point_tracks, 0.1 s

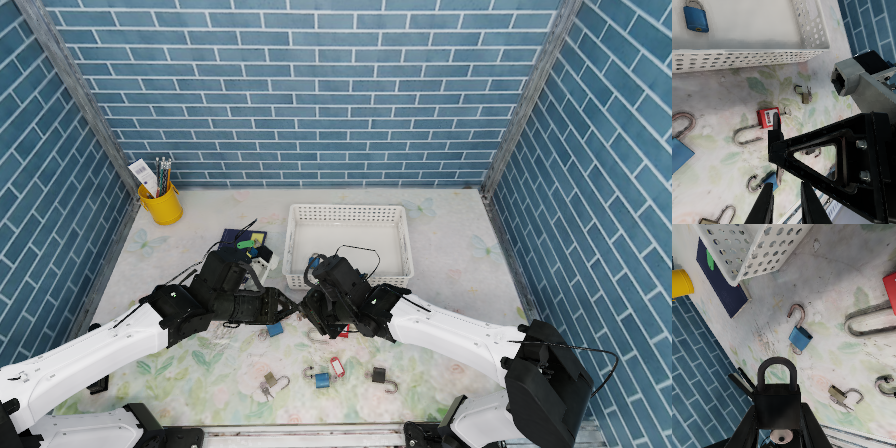R -64 185 784, -59 21 78, 52 84 17, 31. L -98 172 751, 68 20 71, 74 -18 -65, 20. Camera 868, 1 -64 -77
0: (339.7, 308.8, 0.691)
1: (299.8, 301.0, 0.780)
2: (312.6, 320.0, 0.789)
10: (237.5, 305.6, 0.666)
11: (294.8, 307.6, 0.738)
12: (282.0, 308.2, 0.764)

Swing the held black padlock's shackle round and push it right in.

0: (339.8, 304.1, 0.684)
1: (306.7, 297.7, 0.782)
2: (310.3, 306.2, 0.783)
10: (237.8, 305.1, 0.666)
11: (295.2, 307.4, 0.737)
12: (282.5, 308.1, 0.763)
